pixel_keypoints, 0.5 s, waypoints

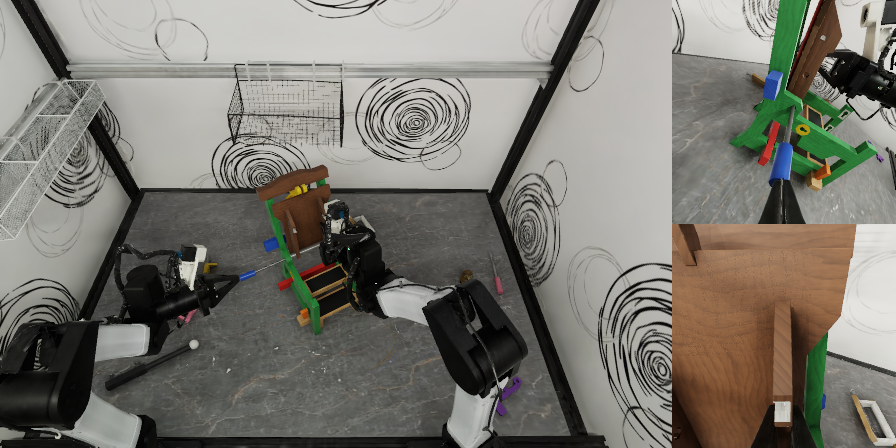R -24 5 911, -48 -56 68, 88 -36 31, 8. L -234 127 873, 82 -31 48, 55 20 -81, 3. Camera 897, 1 -64 -77

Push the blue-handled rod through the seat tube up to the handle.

R515549500486505501493501499 L345618507401589503397583510
